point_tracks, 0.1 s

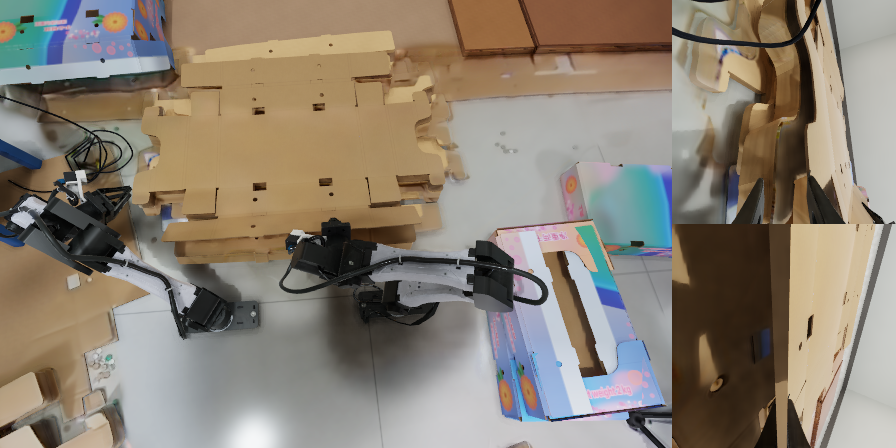R -6 -3 926, -9 -57 82, -2 -82 -57, 3. L -547 -80 986, 56 -57 60, 48 -38 -79, 28. Camera 1017, 3 -36 -93
0: (338.3, 253.7, 0.828)
1: (333.9, 226.4, 0.933)
2: (333.6, 218.7, 0.920)
10: (81.3, 219.0, 0.913)
11: (126.1, 189.0, 0.966)
12: (125.5, 197.2, 1.005)

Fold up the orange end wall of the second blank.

0: (338.4, 254.0, 0.829)
1: (334.0, 226.0, 0.932)
2: (333.8, 219.3, 0.921)
10: (89.4, 214.4, 0.905)
11: (133.4, 183.3, 0.956)
12: (132.8, 192.0, 0.995)
